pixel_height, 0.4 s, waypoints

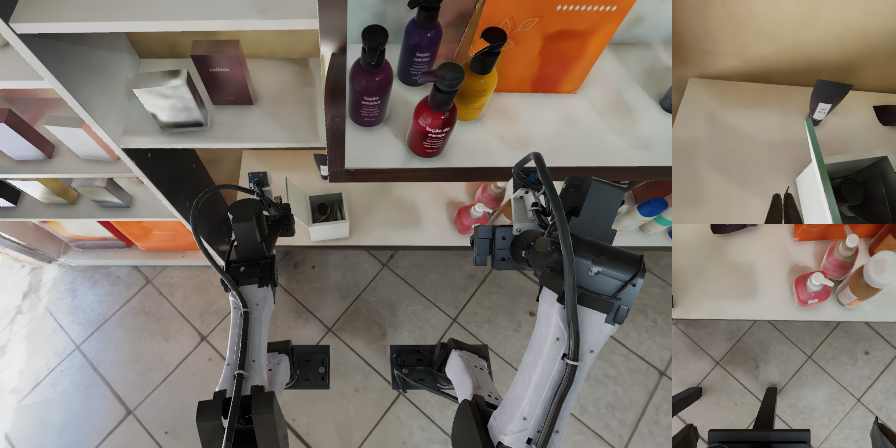R 274 601 218, 0 88 47, 100 -1 1, 92. L -138 743 364, 11 51 86, 99 -16 -4, 0. Camera 920, -1 92 38, 100 1 0

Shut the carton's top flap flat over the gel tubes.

R503241319 L280202171498502499500
